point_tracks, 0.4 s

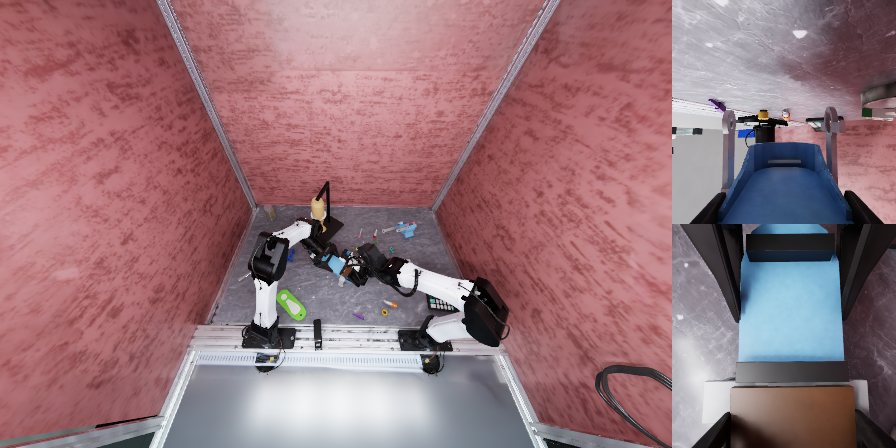R 64 205 811, -53 25 81, 50 -68 54, 67. L -6 181 847, 70 69 18, 51 -66 55, 68. Camera 873, 1 -64 -77
0: (369.7, 269.9, 0.714)
1: (346.1, 279.9, 0.788)
2: (355.4, 263.5, 0.835)
10: (315.4, 246.4, 0.825)
11: (339.5, 256.7, 0.872)
12: (329.6, 271.9, 0.823)

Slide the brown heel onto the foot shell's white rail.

0: (370.0, 269.8, 0.710)
1: (349.0, 275.6, 0.797)
2: (354.1, 266.9, 0.821)
10: (315.5, 246.5, 0.824)
11: (337.1, 260.3, 0.861)
12: (331.8, 268.4, 0.835)
